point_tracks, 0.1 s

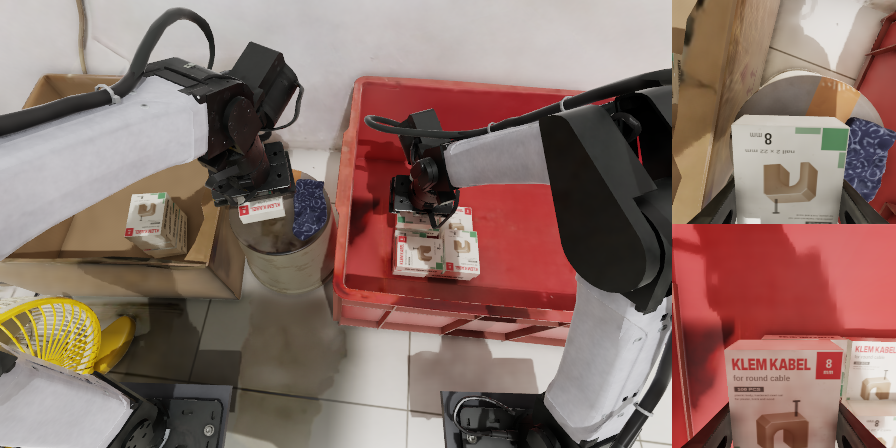R 154 -37 716, 3 16 99, 100 6 -4, 65. L -118 -51 555, -4 21 98, 98 -20 8, 65. Camera 730, 0 -43 -90
0: (427.3, 189.8, 0.597)
1: (392.3, 203.9, 0.717)
2: (435.8, 206.5, 0.714)
10: (242.1, 161.6, 0.438)
11: (286.4, 185.6, 0.559)
12: (231.2, 196.5, 0.552)

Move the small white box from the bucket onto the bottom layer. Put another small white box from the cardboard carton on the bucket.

0: (428.1, 190.7, 0.604)
1: (396.5, 204.2, 0.725)
2: (433.7, 206.8, 0.721)
10: (242.2, 165.4, 0.444)
11: (280.3, 188.2, 0.566)
12: (232.8, 197.8, 0.558)
